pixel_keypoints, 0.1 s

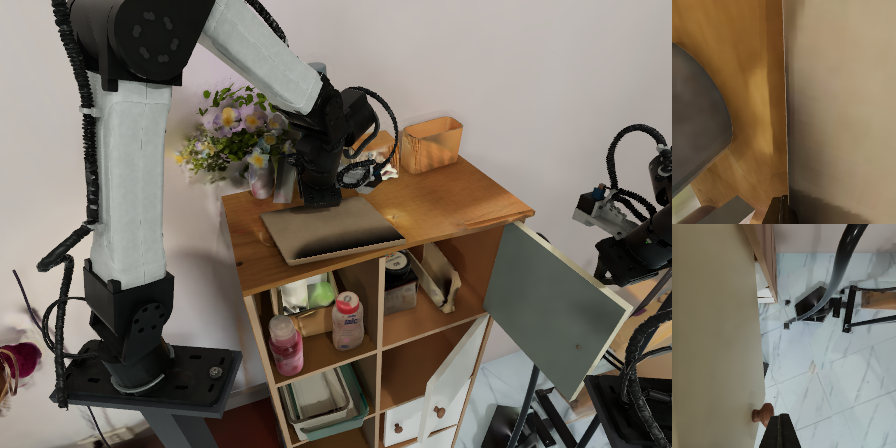R 426 86 621, -9 55 83, 95 -22 24, 0. L -43 -44 738, -15 43 89, 18 90 -40, 0. Camera 698, -5 -79 -60

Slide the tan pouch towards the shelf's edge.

R819526510756581512765576512 L491421469487485471485470473
